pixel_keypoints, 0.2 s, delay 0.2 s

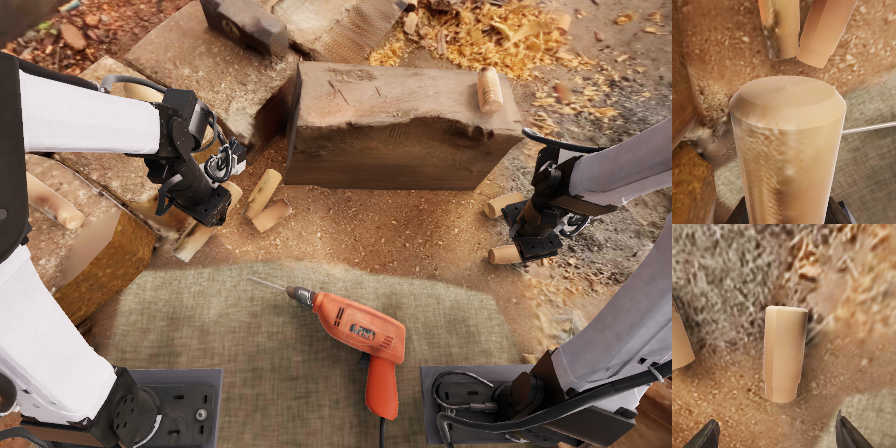R 373 33 716, 23 35 91, 19 90 -40, 66. L -229 -18 648, -1 39 92, 85 49 -20, 40. Camera 768, 2 -36 -93

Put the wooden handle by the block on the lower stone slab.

R699496502675500501692558500 L235432369298482407271485384
